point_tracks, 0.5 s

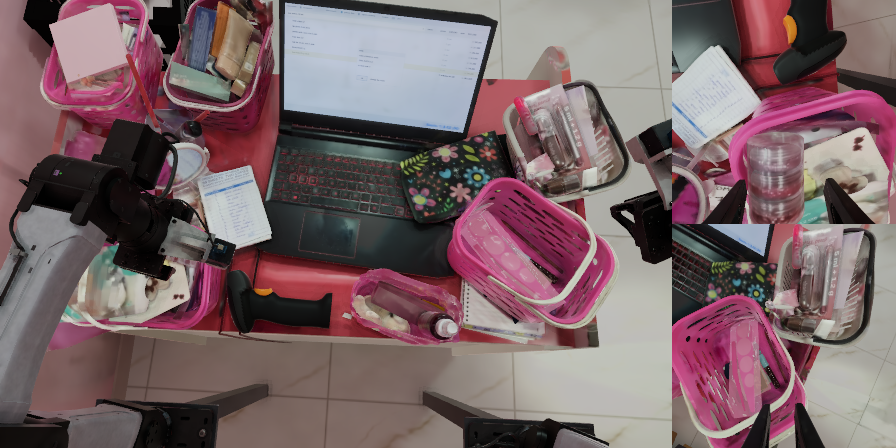R 374 -19 610, -17 -19 97, 93 -36 9, 19. L -239 39 703, 7 31 95, -27 92 -28, 57. Camera 860, -3 -28 -96
0: (713.6, 227.8, 0.494)
1: (613.0, 215.0, 0.608)
2: (639.4, 204.3, 0.612)
10: (137.8, 225.8, 0.588)
11: (165.7, 274.9, 0.692)
12: (184.5, 226.2, 0.713)

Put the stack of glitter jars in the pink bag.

0: (713.5, 227.7, 0.494)
1: (612.8, 215.0, 0.608)
2: (639.5, 204.1, 0.612)
10: (146.9, 225.6, 0.606)
11: (173.1, 273.2, 0.710)
12: (190.9, 225.0, 0.731)
